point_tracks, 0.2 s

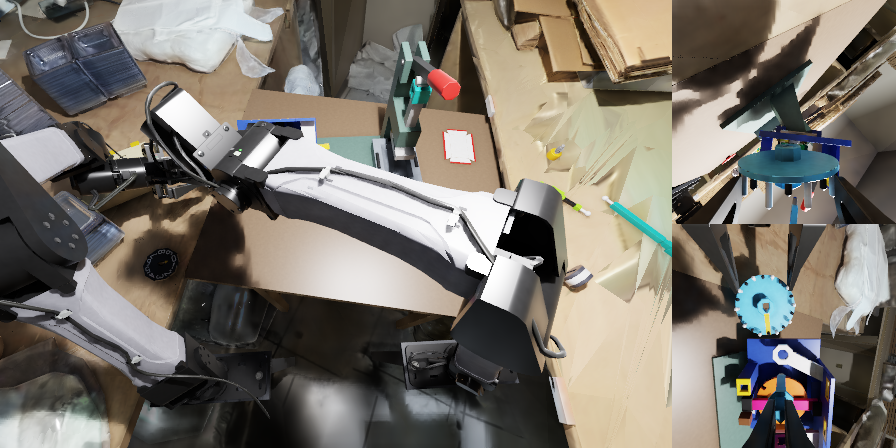R -174 -110 491, -32 -33 89, -4 -93 -36, 8. L -287 -120 594, 78 -24 58, -11 -96 -25, 65. Camera 599, 1 -41 -91
0: (234.9, 171.1, 0.384)
1: (236.2, 167.9, 0.496)
2: (233.5, 151.7, 0.486)
10: (129.2, 174.0, 0.525)
11: (193.6, 145.1, 0.583)
12: (202.9, 186.4, 0.605)

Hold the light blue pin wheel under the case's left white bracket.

0: (236.5, 172.2, 0.386)
1: (237.6, 167.2, 0.497)
2: (235.6, 155.5, 0.490)
10: (137.7, 172.5, 0.531)
11: (202.9, 155.0, 0.597)
12: (207.3, 176.3, 0.607)
